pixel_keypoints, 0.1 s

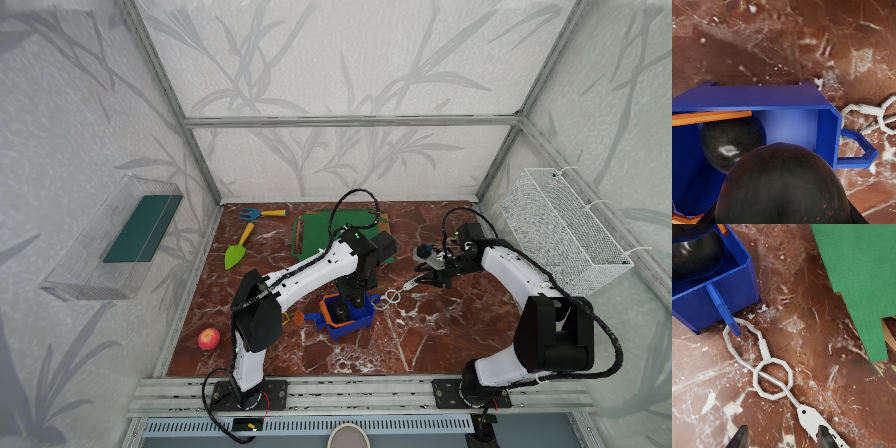R 250 156 839, -72 34 61, 18 -75 64, 37. L 52 191 796, -1 56 83, 93 -30 21, 59. Camera 882, -1 -65 -76

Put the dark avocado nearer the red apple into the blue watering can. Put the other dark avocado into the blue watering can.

R620562500582587504581566497 L521585534528603527506615529
